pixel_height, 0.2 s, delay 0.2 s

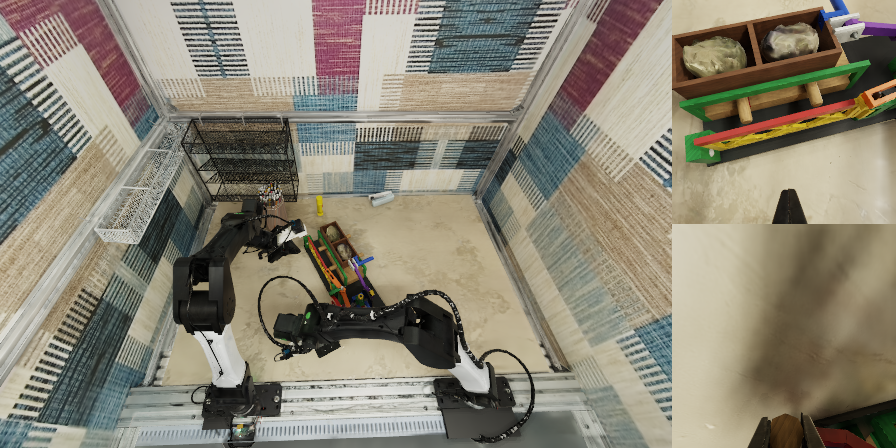R -34 852 270, 9 94 32, -45 -24 86, 19. L -130 758 498, 69 71 15, 21 0 -98, 0. Camera 889, 0 78 63, 100 0 0

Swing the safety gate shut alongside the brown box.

R323327024502500498497 L296251131
